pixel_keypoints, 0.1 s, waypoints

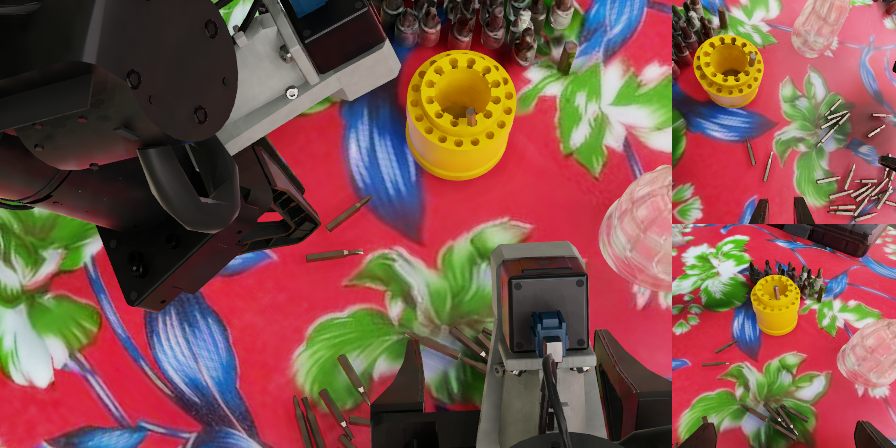R 74 59 793, -4 -62 78, 100 -5 1, 78. L -22 -6 806, 63 21 75, 37 77 -52, 15. Camera 833, 0 -34 -94

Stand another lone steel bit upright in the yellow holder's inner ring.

R710924499564718500781703500 L224452536452562527436437520
